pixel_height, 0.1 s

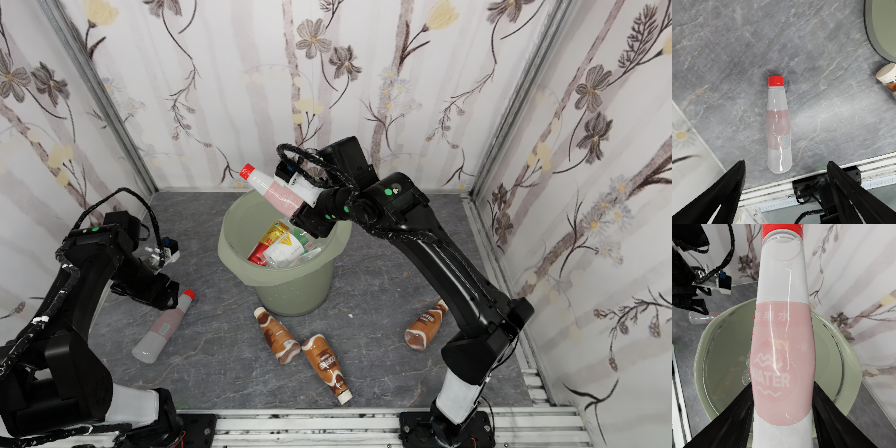R -56 509 461, -60 66 46, 47 -18 87, 51. L -398 720 371, 3 100 8, 95 -1 -32, 80. Camera 869, 2 77 64, 100 -2 0

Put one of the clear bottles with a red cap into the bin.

R290215329480523505459 L153309115489499504501
